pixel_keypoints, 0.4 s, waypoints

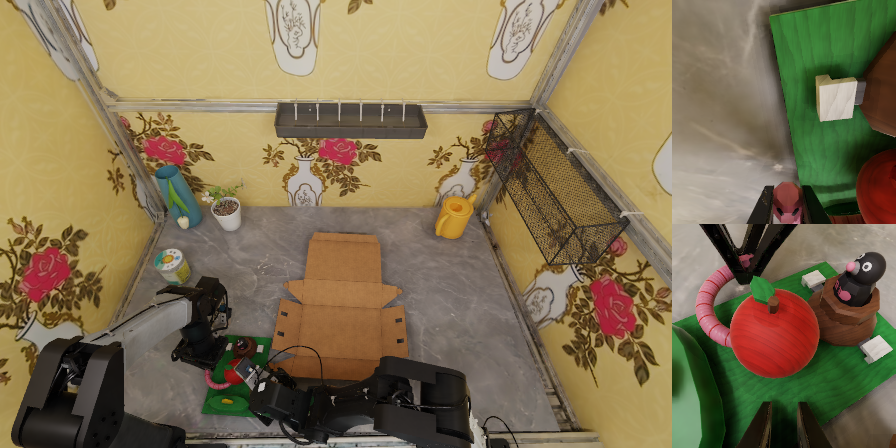R -190 382 761, -67 7 74, 55 -62 55, 16. L -309 343 773, -6 79 61, 97 18 -14, 15. Camera 845, 1 -66 -75

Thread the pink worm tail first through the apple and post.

R449765504419748507427732502 L362668499377712501369710496
